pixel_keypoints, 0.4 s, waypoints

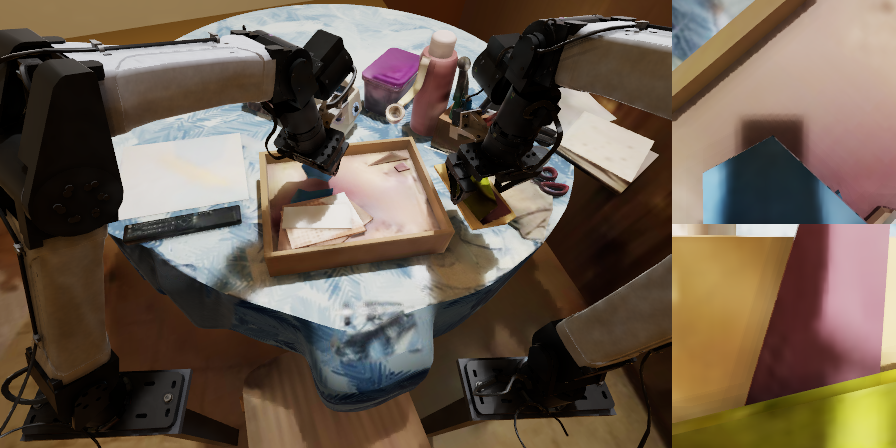R 237 -54 565, -2 56 83, 96 -22 18, 80. L -31 -111 627, 14 31 94, 87 41 -27, 63. Camera 547, 2 -58 -81

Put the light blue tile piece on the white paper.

R588362558556448554589440536 L374325504418385516399374497
